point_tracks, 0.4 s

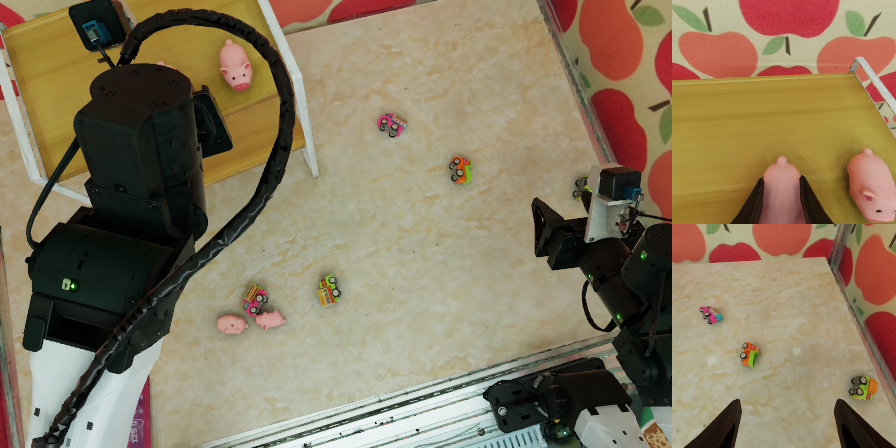R 319 -28 602, -10 -70 71, 99 -12 2, 70. L -171 -138 435, -25 -73 63, 95 -30 4, 24. Camera 769, 0 -19 -98
0: (611.1, 270.5, 0.517)
1: (532.0, 208.3, 0.602)
2: (595.2, 200.3, 0.603)
10: (167.7, 163.7, 0.359)
11: (188.3, 80.9, 0.436)
12: (146.0, 93.3, 0.434)

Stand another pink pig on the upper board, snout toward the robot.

0: (611.1, 270.5, 0.517)
1: (531.8, 208.3, 0.602)
2: (595.4, 200.3, 0.603)
10: (173.8, 161.4, 0.368)
11: (191.5, 82.9, 0.446)
12: (154.1, 93.3, 0.444)
